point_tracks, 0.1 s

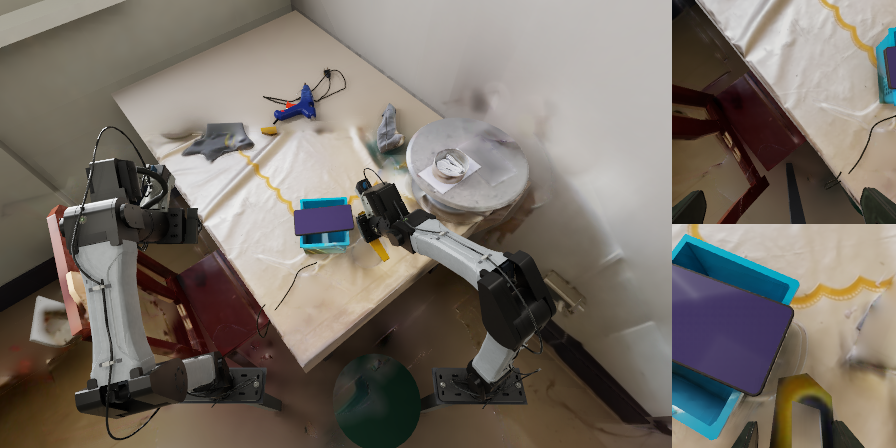R 84 -9 962, -28 -9 96, 88 -42 22, 42. L -332 7 743, 2 3 100, 100 -2 -2, 92. Camera 960, -3 -50 -86
0: (385.5, 224.5, 0.848)
1: (357.2, 225.4, 0.956)
2: (377.1, 215.8, 0.969)
10: (144.3, 225.4, 0.623)
11: (203.1, 226.7, 0.742)
12: (149.6, 227.6, 0.744)

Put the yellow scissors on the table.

0: (394.1, 237.2, 0.875)
1: (372.4, 231.9, 0.989)
2: (385.9, 227.3, 0.994)
